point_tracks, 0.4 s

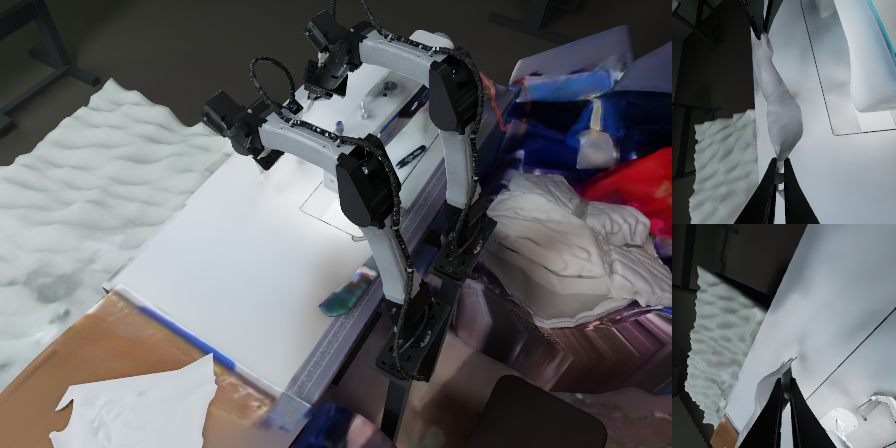R -56 -306 1384, -41 29 86, 90 25 35, 10. L -146 -173 1262, 11 -9 99, 70 71 -2, 9. Camera 1097, 0 -61 -79
0: (333.0, 70.7, 1.280)
1: (306.9, 94.5, 1.379)
2: (318.2, 98.5, 1.389)
10: (255.4, 142.4, 1.143)
11: (273.9, 149.8, 1.262)
12: (264.7, 140.5, 1.262)

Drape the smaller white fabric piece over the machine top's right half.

0: (366.0, 34.2, 1.298)
1: (333.3, 51.4, 1.392)
2: (340.0, 55.2, 1.402)
10: (287.2, 102.1, 1.171)
11: (298.5, 105.4, 1.289)
12: (292.7, 98.3, 1.287)
